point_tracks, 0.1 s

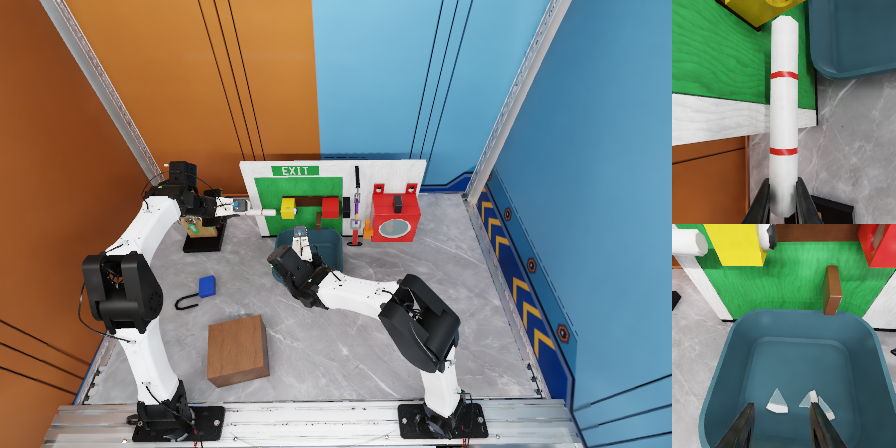R -96 91 903, -11 -29 95, 99 -5 10, 40. L -297 -36 948, 49 9 87, -1 99 -10, 18. Camera 888, -1 -64 -77
0: (302.4, 275.0, 0.789)
1: (291.3, 256.9, 0.901)
2: (312.6, 255.6, 0.906)
10: (200.8, 206.1, 0.844)
11: (235.2, 218.2, 0.946)
12: (235.8, 205.5, 0.950)

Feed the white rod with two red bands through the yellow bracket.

0: (300.5, 273.0, 0.781)
1: (288.6, 245.8, 0.880)
2: (309.5, 249.9, 0.895)
10: (200.3, 205.9, 0.841)
11: (235.1, 214.8, 0.944)
12: (235.4, 208.0, 0.946)
